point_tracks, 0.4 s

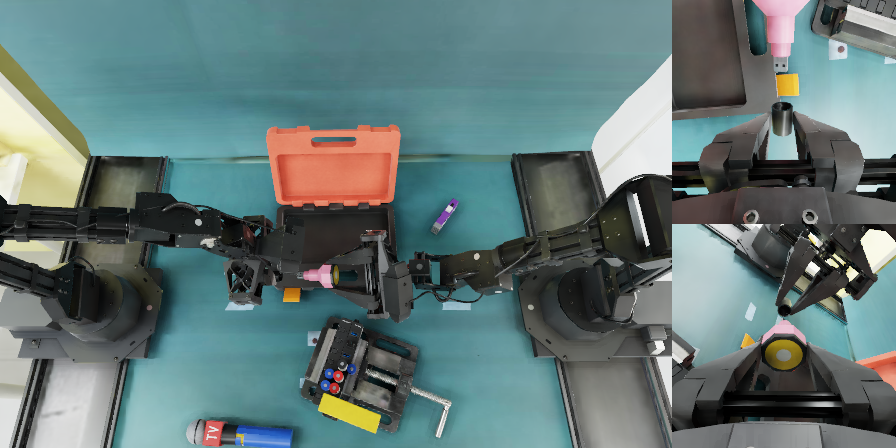R -4 92 760, -96 4 29, -9 -98 -16, 42. L -118 95 785, 30 42 86, -7 91 -41, 21. Camera 873, -2 -42 -91
0: (400.4, 274.6, 0.725)
1: (335.3, 291.3, 0.765)
2: (332.2, 258.4, 0.755)
10: (241.2, 252.1, 0.681)
11: (271.4, 285.8, 0.776)
12: (274.3, 264.7, 0.793)

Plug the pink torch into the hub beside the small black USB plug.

0: (403.1, 274.5, 0.726)
1: (337.0, 280.0, 0.763)
2: (336.0, 269.4, 0.759)
10: (239.1, 251.6, 0.687)
11: (269.1, 279.9, 0.787)
12: (270.5, 269.8, 0.795)
